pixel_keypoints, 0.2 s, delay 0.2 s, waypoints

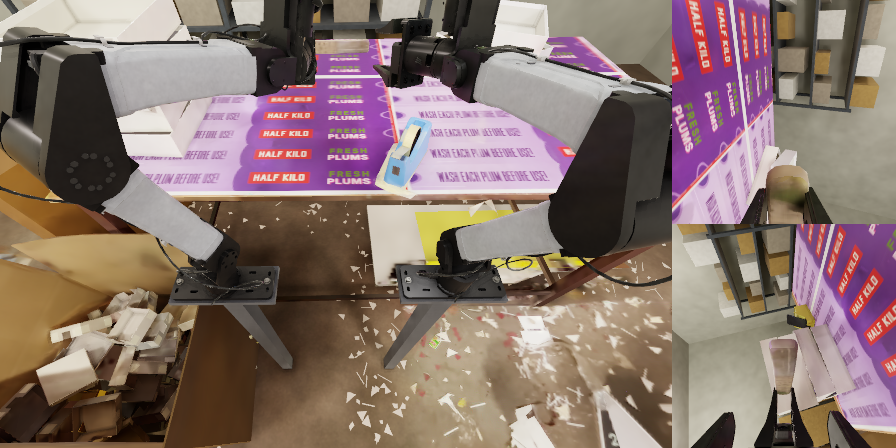R 86 -337 554, -60 -49 63, 2 78 62, 57. L -72 -362 588, 0 -62 78, -1 -78 -62, 23. Camera 552, -1 -58 -81

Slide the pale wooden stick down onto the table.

R578246545533204543531266533 L459252498464230512466246487
